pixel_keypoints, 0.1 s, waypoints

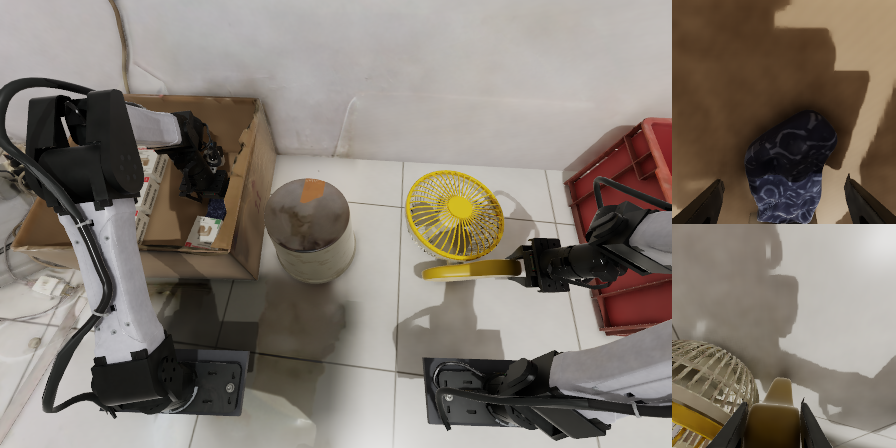R 379 95 640, -26 23 94, 4 97 -23, 35. L -319 -65 794, 2 46 89, 100 5 -5, 83. Camera 724, -1 -41 -91

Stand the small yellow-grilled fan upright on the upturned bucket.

R717576485663571483664586496 L354405449397450458354447458
